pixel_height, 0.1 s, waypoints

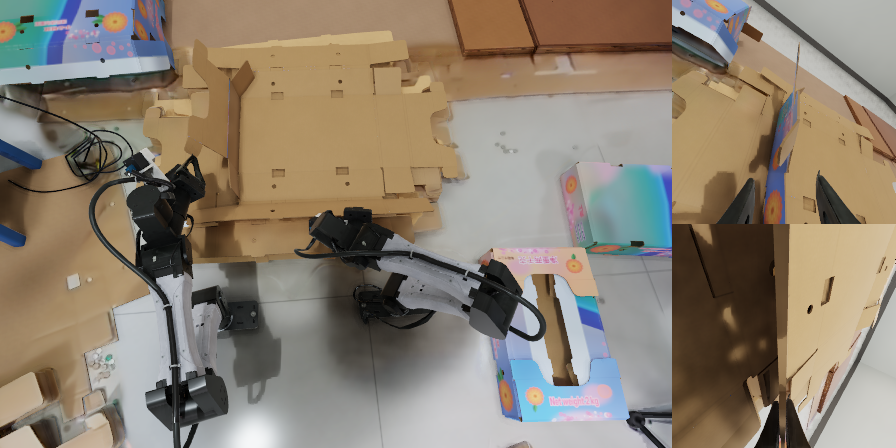R 86 872 367, 14 64 76, -3 -76 65, 3. L -307 734 419, 1 23 97, 83 -54 12, 41. Camera 1017, 3 93 36, 100 -3 0

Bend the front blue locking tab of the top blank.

R360213146501500499497 L194155270502514501494
